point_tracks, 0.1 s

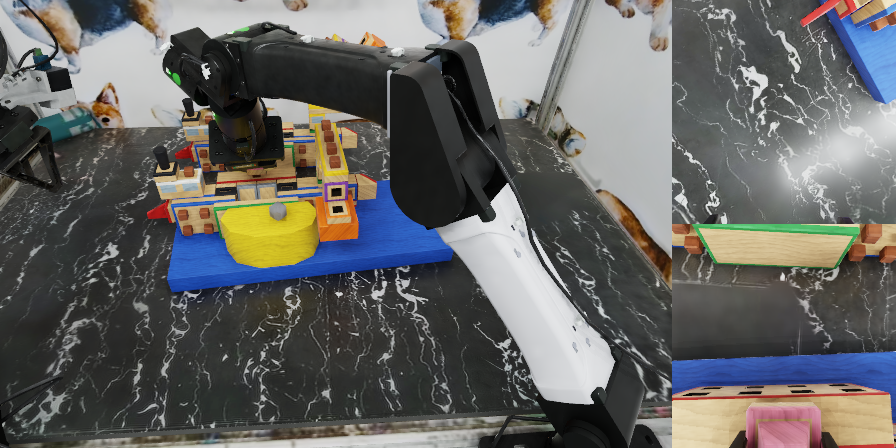R -127 -94 681, -5 27 96, 99 -9 8, 31. L -370 -59 532, 17 59 79, 90 23 -36, 50. Camera 505, 0 -74 -67
0: (244.4, 127.4, 0.566)
1: (239.8, 165.7, 0.679)
2: (272.1, 163.1, 0.683)
10: (-47.5, 97.0, 0.437)
11: (56.2, 182.1, 0.520)
12: (19.0, 171.4, 0.545)

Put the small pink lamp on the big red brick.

0: (244.3, 126.1, 0.565)
1: (247.9, 163.8, 0.679)
2: (260.7, 162.9, 0.681)
10: (-47.3, 97.0, 0.437)
11: (56.6, 182.2, 0.519)
12: (18.8, 171.4, 0.545)
